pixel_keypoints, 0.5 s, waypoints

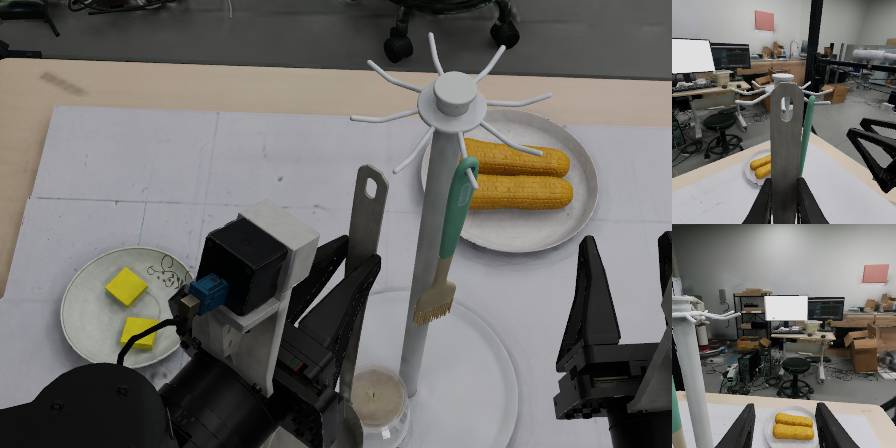R 175 19 547, -6 -93 37, 100 -5 4, 46. L 8 23 519, 62 -66 44, 79 51 -35, 19. Camera 818, 0 -54 -84

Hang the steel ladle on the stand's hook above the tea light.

R831852500734552500847543500 L389780508540561519512534506
